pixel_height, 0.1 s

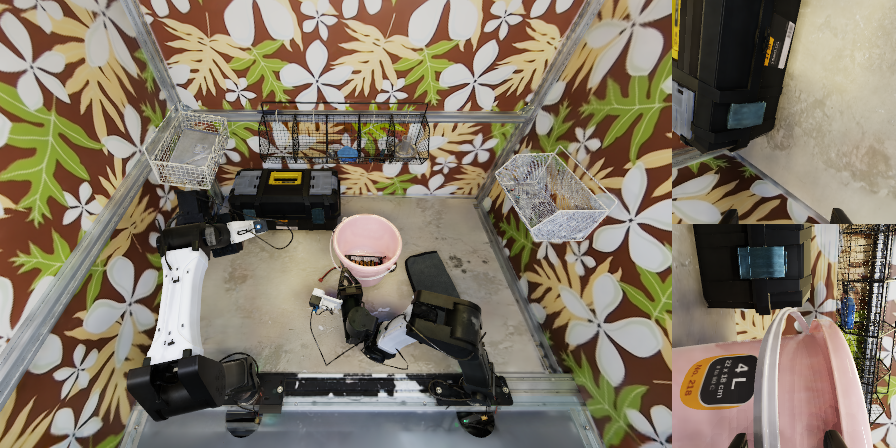R 31 741 400, -12 0 99, 2 -100 1, 33. L -269 604 453, 12 76 64, 21 61 -76, 44. Camera 882, 0 78 63, 100 0 0

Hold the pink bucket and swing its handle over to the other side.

R346276130497499500501 L238234277499501500501
